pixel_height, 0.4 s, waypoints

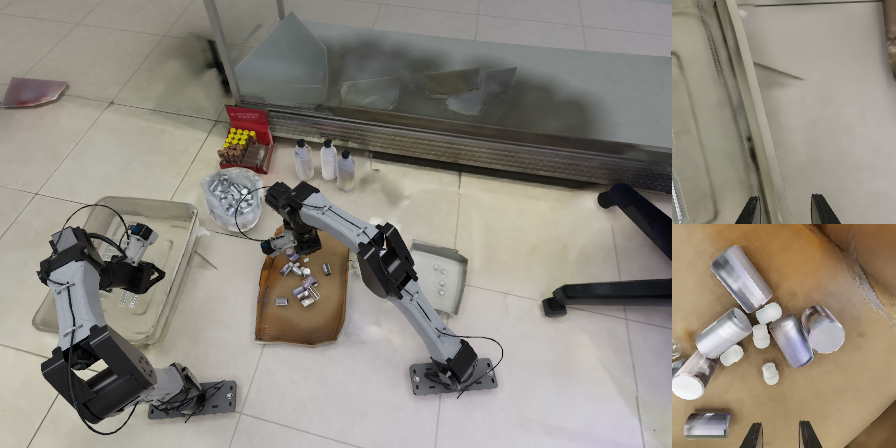R -104 929 491, -2 100 2, -33 -3 94, 22. L -451 824 374, 29 87 41, 93 -14 -35, 29. Camera 989, -2 85 52, 100 2 0

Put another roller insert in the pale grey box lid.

R306255037497498497499 L156274165500500500499
